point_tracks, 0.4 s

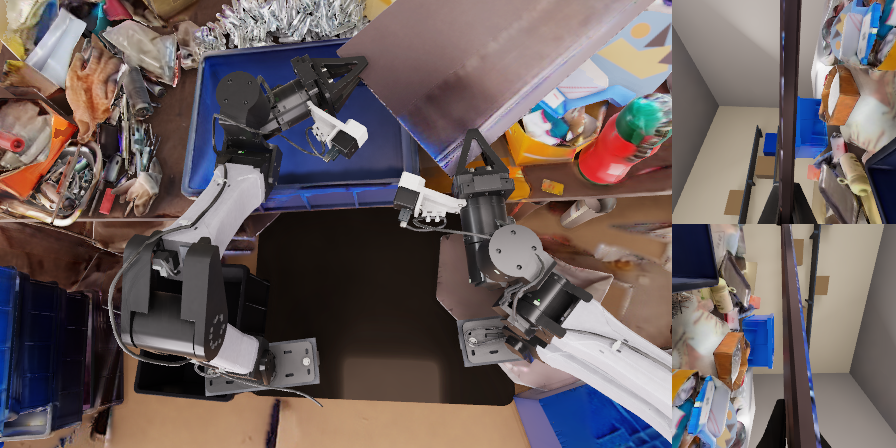R 186 -114 621, -6 -97 23, -14 -22 -96, 7. L 34 -230 671, 88 -48 -1, 14 25 96, 7. Camera 873, -11 -26 -96
0: (485.1, 226.0, 0.593)
1: (471.5, 143.9, 0.634)
2: (474.4, 135.9, 0.608)
10: (287.6, 106.5, 0.672)
11: (360.4, 72.6, 0.684)
12: (358.6, 61.7, 0.658)

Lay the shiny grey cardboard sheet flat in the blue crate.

0: (484.8, 226.6, 0.593)
1: (467.4, 150.2, 0.655)
2: (475.2, 129.7, 0.587)
10: (287.1, 106.0, 0.671)
11: (359.4, 70.0, 0.680)
12: (358.1, 62.0, 0.661)
